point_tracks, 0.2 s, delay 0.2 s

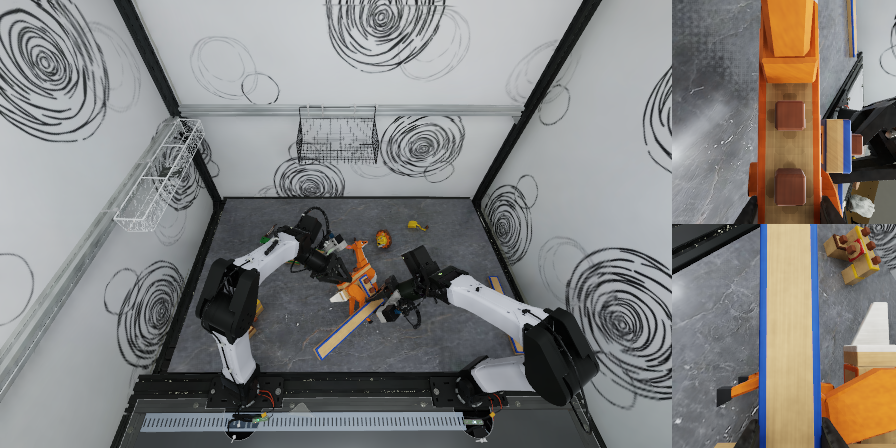R 108 233 792, -80 46 40, -50 -87 0, 31. L 27 167 830, 79 54 29, 51 -30 -81, 32. Camera 886, 1 -64 -77
0: (411.4, 290.0, 0.744)
1: (378.0, 312.7, 0.793)
2: (369.2, 297.3, 0.792)
10: (312.8, 259.3, 0.795)
11: (349.8, 278.3, 0.809)
12: (340.6, 280.7, 0.851)

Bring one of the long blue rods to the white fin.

0: (412.0, 290.4, 0.743)
1: (377.5, 311.6, 0.790)
2: (370.8, 300.0, 0.790)
10: (313.2, 259.6, 0.794)
11: (349.0, 279.2, 0.813)
12: (342.1, 280.9, 0.844)
